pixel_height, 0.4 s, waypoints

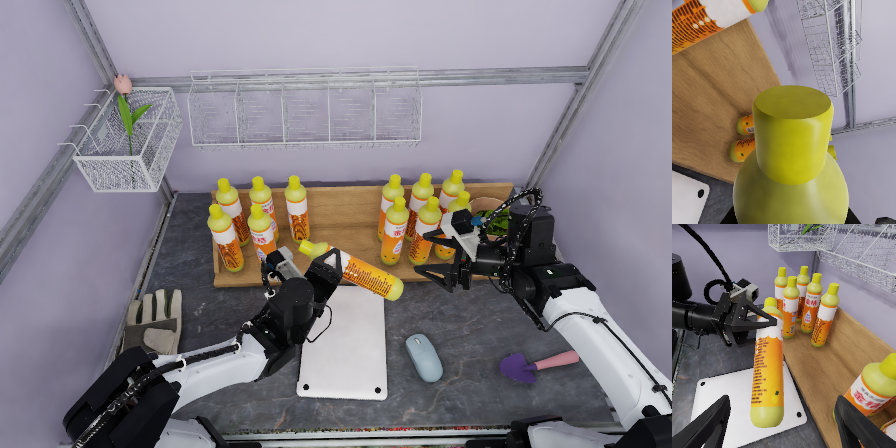R 166 603 424, -90 27 33, 34 -2 94, 76. L -12 679 460, 37 15 92, 34 -94 1, 46. Camera 898, 0 77 64, 100 0 0

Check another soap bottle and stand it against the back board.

R423260282495512500501 L341243222536509596454
